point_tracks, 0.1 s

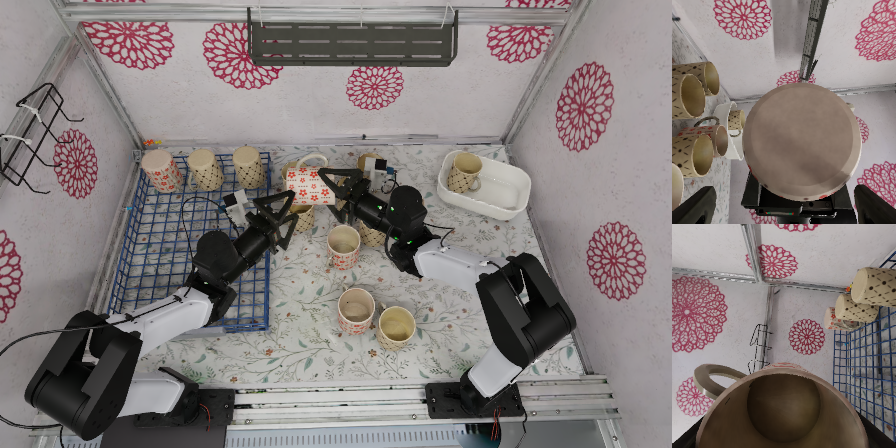R -21 -83 810, -83 -50 24, 0 43 90, 80. L -93 -34 798, 65 -67 35, 2 -45 -89, 91. Camera 913, 1 -52 -85
0: (375.2, 212.2, 0.782)
1: (325.2, 170.9, 0.765)
2: (326.4, 195.9, 0.855)
10: (248.2, 247.8, 0.756)
11: (288.6, 193.5, 0.749)
12: (293.1, 220.0, 0.848)

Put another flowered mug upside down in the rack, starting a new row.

0: (375.2, 212.5, 0.783)
1: (325.6, 177.0, 0.785)
2: (326.4, 191.6, 0.838)
10: (256.9, 232.7, 0.762)
11: (296.4, 178.1, 0.751)
12: (300.1, 205.1, 0.853)
